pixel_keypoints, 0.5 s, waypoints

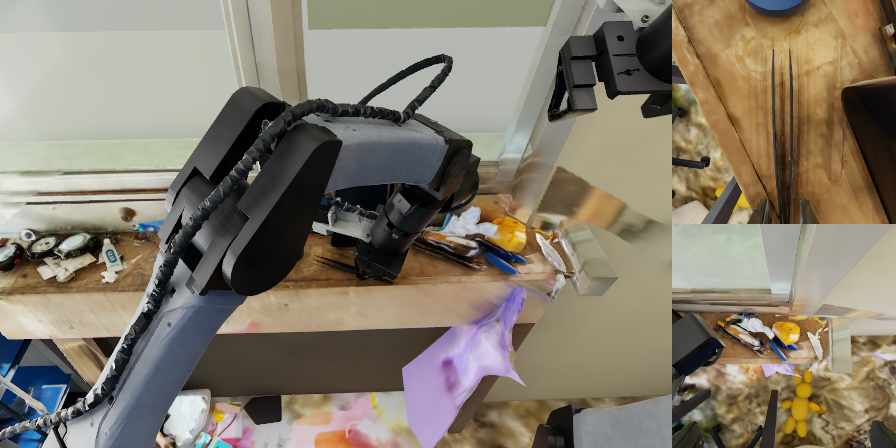R 267 -114 423, 0 24 97, 100 -4 1, 93. L 44 69 649, -31 56 76, 37 -67 64, 19. Camera 539, 0 -68 -73

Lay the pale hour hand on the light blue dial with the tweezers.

R862204500 L563498496532555491527574503
